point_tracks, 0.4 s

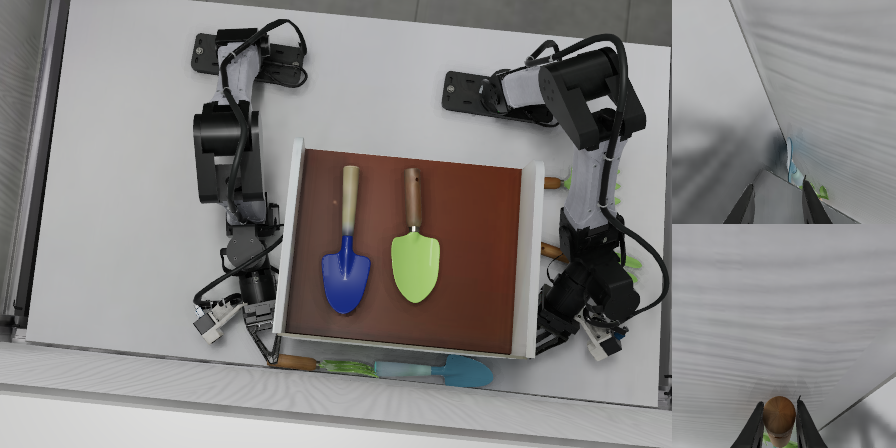R -107 220 1289, 21 97 -14, -12 17 98, 21. L 324 200 1287, -43 80 42, -25 34 -91, 31. Camera 1367, 0 -16 -99
0: (257.6, 285.7, 1.306)
1: (272.1, 356.5, 1.269)
2: (271.1, 356.5, 1.309)
10: (572.1, 289.7, 1.237)
11: (531.4, 352.6, 1.264)
12: (531.9, 337.8, 1.310)

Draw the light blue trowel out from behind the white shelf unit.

0: (257.6, 285.8, 1.306)
1: (271.9, 356.7, 1.279)
2: (271.4, 356.7, 1.299)
10: (554.8, 299.4, 1.245)
11: (510.8, 359.2, 1.274)
12: (511.3, 343.7, 1.319)
